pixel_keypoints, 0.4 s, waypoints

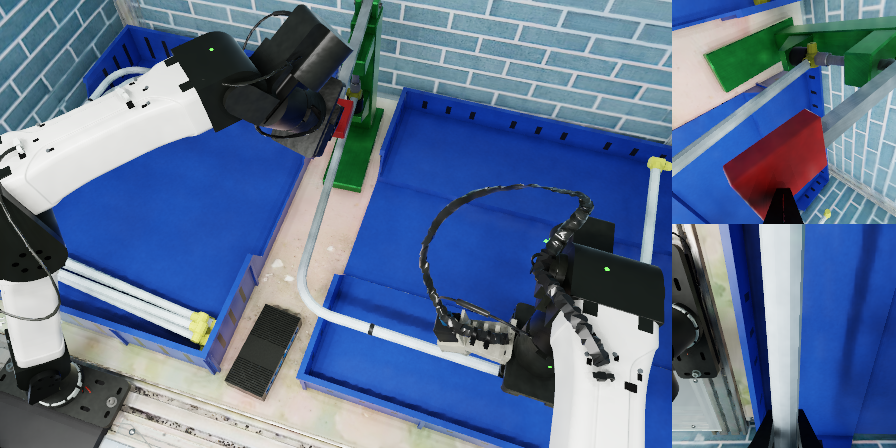R 221 185 617, 2 55 83, 33 -79 51, 13. L -6 -148 716, 37 -8 93, 40 -89 -24, 0. Camera 800, -1 -52 -85

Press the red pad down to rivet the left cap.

R714672501680734508682711497 L450327471495318470489339474
